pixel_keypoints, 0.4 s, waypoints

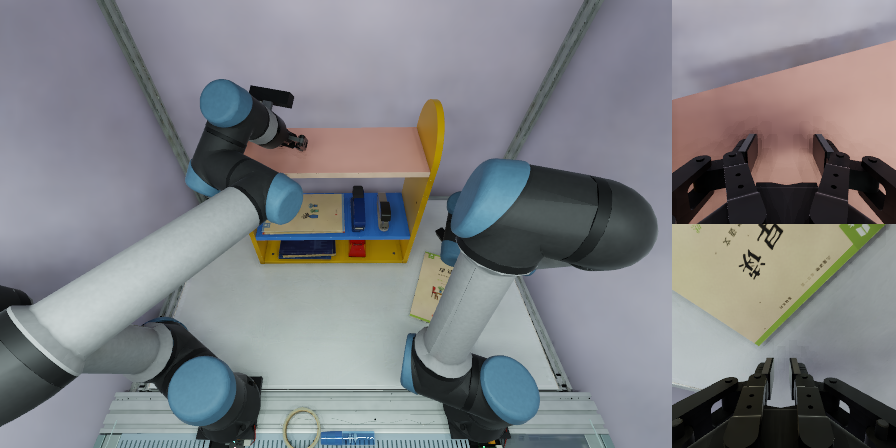R 454 94 1017, 41 52 75, -32 -69 65, 16. L -117 -205 771, 23 -2 97, 94 26 -22, 50. Camera 898, -1 -64 -77

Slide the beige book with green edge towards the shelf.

R630519506634548510631541500 L435365508469389506441380508
